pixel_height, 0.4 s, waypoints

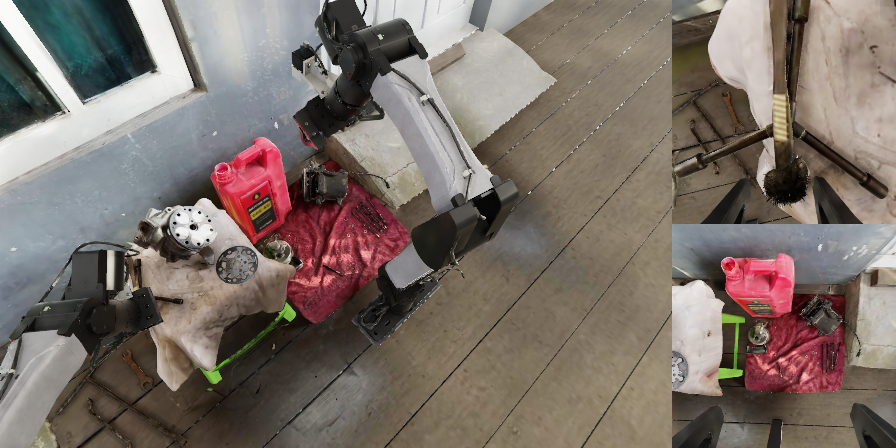R -25 486 510, -35 87 36, 73 1 69, 92. L -380 685 215, -18 93 33, 89 1 46, 48. Camera 1014, -1 85 52, 100 1 0

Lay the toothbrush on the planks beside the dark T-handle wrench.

L145316315502500500499
